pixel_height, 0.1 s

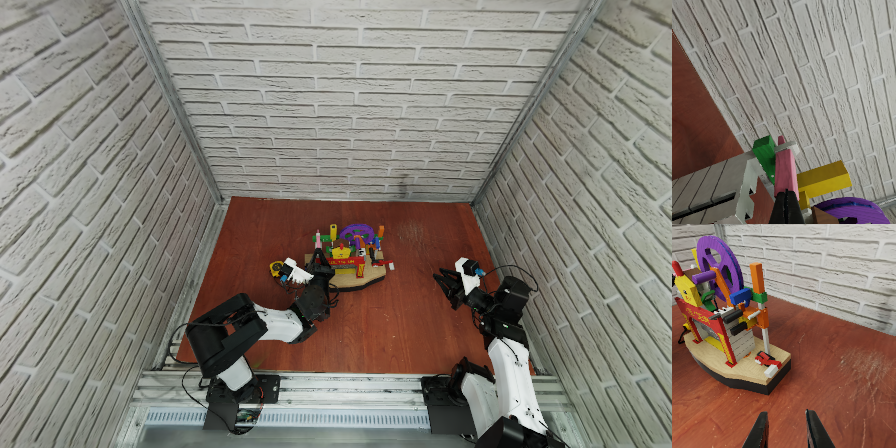R 316 705 370, -62 22 75, 77 0 63, 25. L -43 698 440, -6 -8 100, 38 -92 -5, 0. Camera 915, 1 79 62, 100 -2 0

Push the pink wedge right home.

R441275210500500500501 L318253214500499501500
